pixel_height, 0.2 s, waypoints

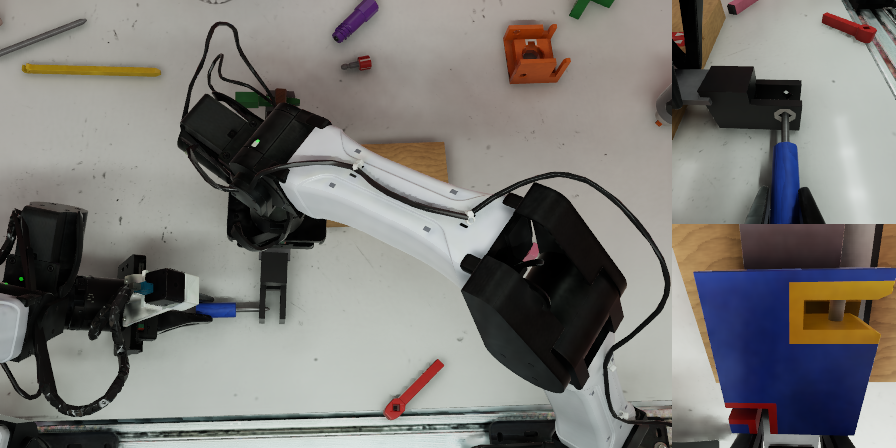R -38 804 246, -6 100 1, 100 6 0, 36. L -121 827 161, 88 48 4, 4 1 -100, 16. Camera 854, 4 95 31, 100 -4 0

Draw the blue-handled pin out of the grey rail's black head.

R291237049499492494464 L201309028500500502484
